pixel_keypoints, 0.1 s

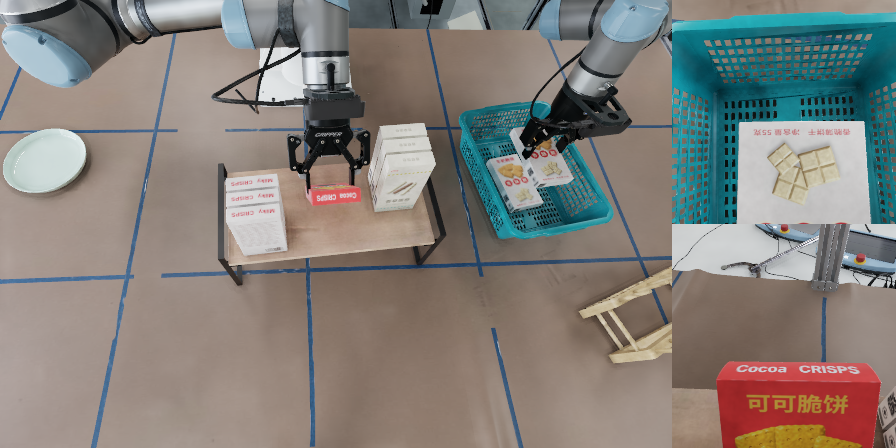R -10 -64 660, 3 91 41, -99 9 -14, 76. L 463 -159 821, -2 56 83, -98 14 -12, 76. Camera 798, 5 -41 -91

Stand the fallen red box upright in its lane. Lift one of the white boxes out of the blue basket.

R488342572518438490469444495 L733330500685399500722391499
